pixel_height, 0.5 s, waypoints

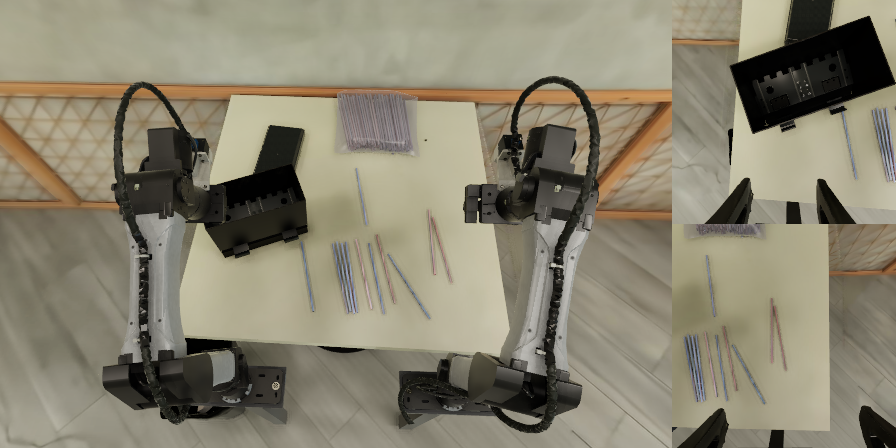R 277 634 403, 0 87 49, 100 1 -3, 93. L -250 661 424, 0 88 47, 100 1 -1, 46. Camera 952, -1 86 50, 100 1 0

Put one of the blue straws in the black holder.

L290249144507478495489
